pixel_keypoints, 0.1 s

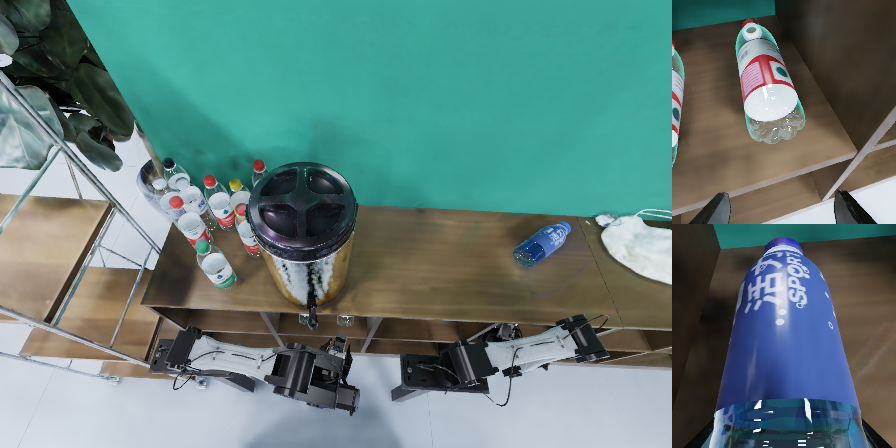R 551 343 1119, 10 -50 86, 99 13 -4, 68. L 11 390 1024, 28 -47 84, 94 30 -15, 59. Camera 1155, 2 -54 -84

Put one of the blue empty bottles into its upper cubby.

R668688500640642500671648500 L492729500516688499491673501
